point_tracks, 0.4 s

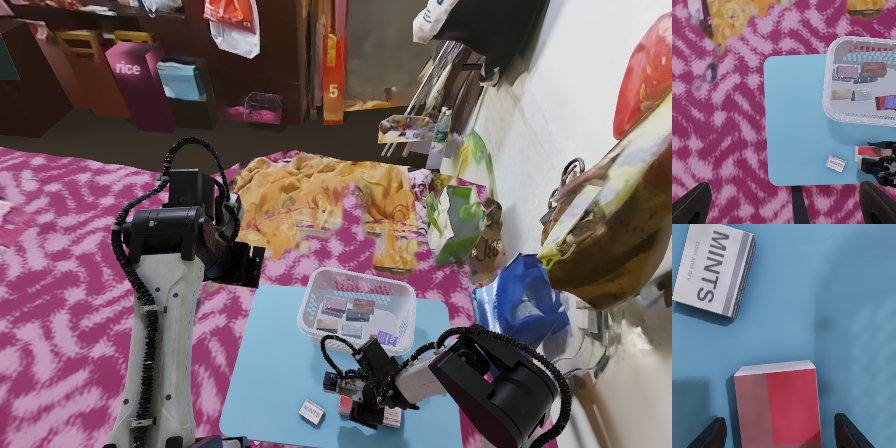R 46 423 848, -39 56 73, 21 -72 66, 67. L -187 80 641, 3 29 96, 99 11 -7, 94. Camera 934, 3 -68 -73
0: (380.1, 392.1, 0.760)
1: (352.2, 422.9, 0.819)
2: (358.7, 384.2, 0.877)
10: (205.6, 255.2, 0.526)
11: (262.3, 272.5, 0.637)
12: (200.4, 265.1, 0.645)

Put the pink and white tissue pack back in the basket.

0: (379.5, 388.8, 0.753)
1: (351.5, 410.4, 0.825)
2: (355.6, 386.4, 0.859)
10: (205.6, 255.3, 0.526)
11: (262.4, 272.5, 0.637)
12: (200.3, 265.1, 0.645)
